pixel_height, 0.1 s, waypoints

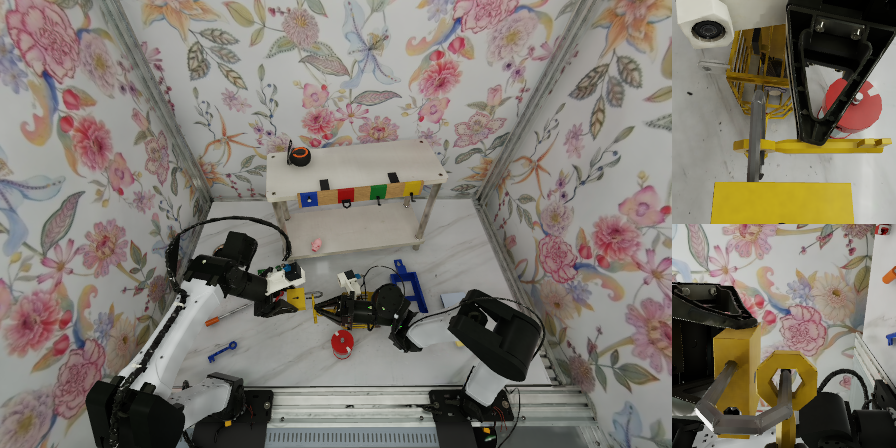R -51 705 303, -100 0 9, -1 100 -3, 7. L -117 672 312, 70 71 7, 15 -6 -99, 54. Camera 878, -1 77 64, 100 1 0

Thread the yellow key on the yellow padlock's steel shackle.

R325309174501498501520 L292299207500500501459
